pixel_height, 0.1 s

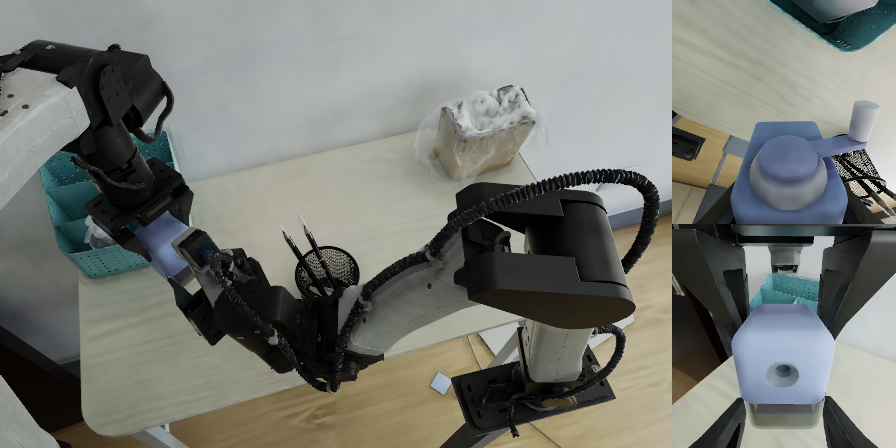R -184 596 307, -73 24 64, 66 0 75, 55. L -222 570 340, 15 98 -15, 66 1 75, 57. Camera 740, 0 84 54, 100 0 0

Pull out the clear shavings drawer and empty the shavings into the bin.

R193267143501500498492 L163238170500501500489
